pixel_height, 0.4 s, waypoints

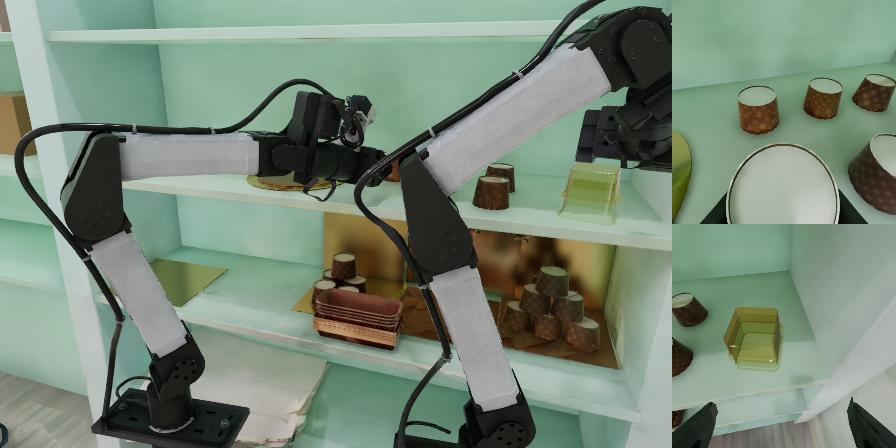R 392 128 609, 44 47 77, 87 0 -50, 90. L 71 196 858, 62 23 74, 77 -2 -64, 52. Camera 553, 0 34 94, 100 0 0

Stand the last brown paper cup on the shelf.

R636158425500500500501 L379179332498504506499
